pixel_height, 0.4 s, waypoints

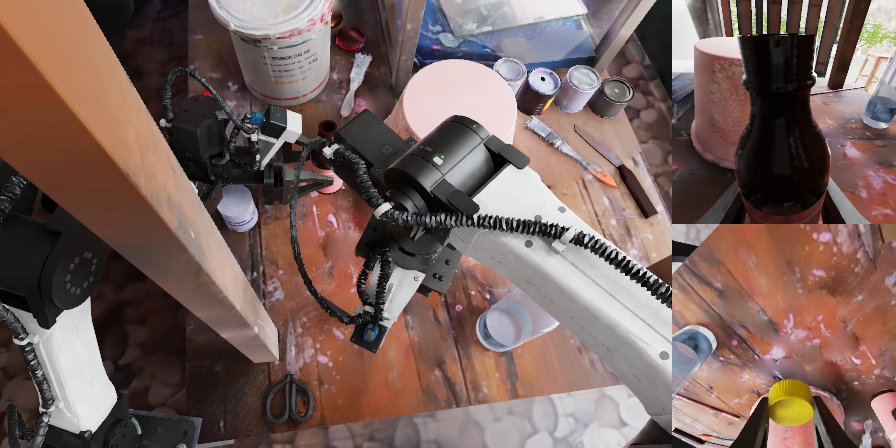R 79 546 173, 1 100 1, -89 0 45, 30. L -18 611 356, 99 12 6, 7 -9 -99, 49. Camera 718, 0 92 39, 100 0 0

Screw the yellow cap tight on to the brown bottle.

R399265210506489506470 L345225116517526493457
